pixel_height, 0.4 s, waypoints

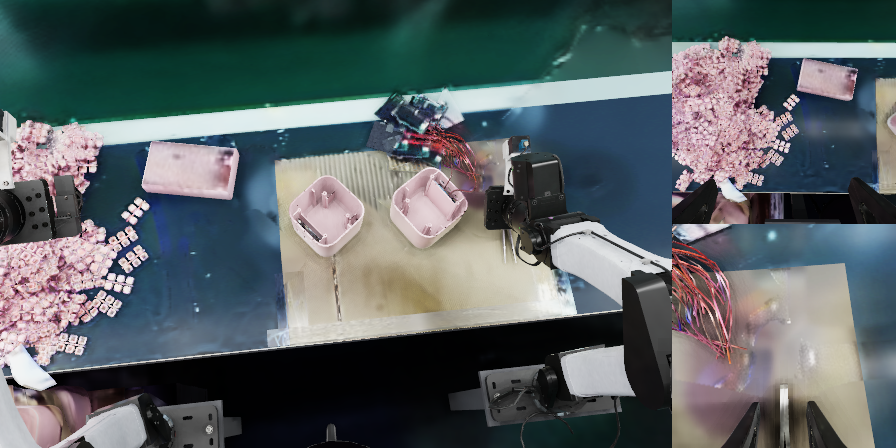R 289 942 359, -2 83 55, 100 0 3, 35. L -358 648 238, -7 89 46, 99 2 11, 95. Camera 958, 0 95 31, 100 0 0

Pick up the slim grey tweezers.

R502196013501499500499
